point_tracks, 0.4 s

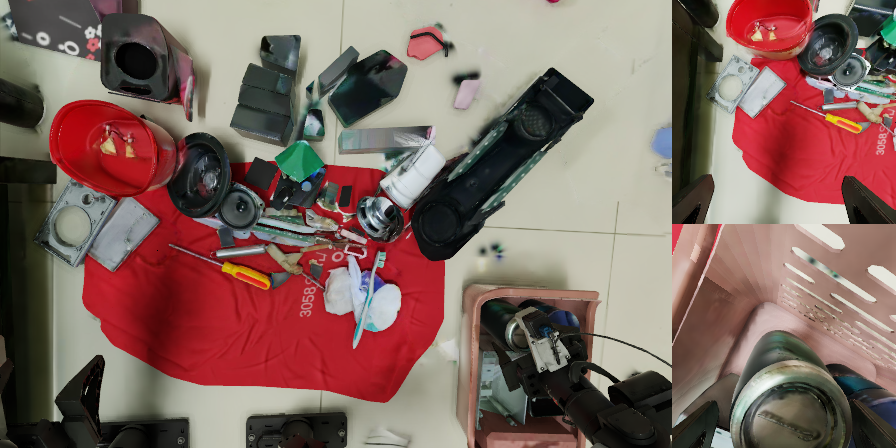R 330 202 642, -15 -37 92, 89 -45 -4, 91. L -305 155 383, -8 -52 85, 100 0 9, 92. Camera 693, 9 7 -99
0: (570.8, 390.1, 0.532)
1: (492.4, 350.3, 0.644)
2: (549.3, 323.3, 0.640)
10: (-41.2, 501.9, 0.281)
11: (105.7, 367.3, 0.388)
12: (-6.3, 371.0, 0.378)

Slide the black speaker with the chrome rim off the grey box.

0: (568.9, 387.5, 0.536)
1: (491.7, 348.0, 0.647)
2: (546.5, 322.0, 0.644)
10: (-41.3, 502.1, 0.281)
11: (105.9, 367.3, 0.388)
12: (-6.5, 371.0, 0.378)
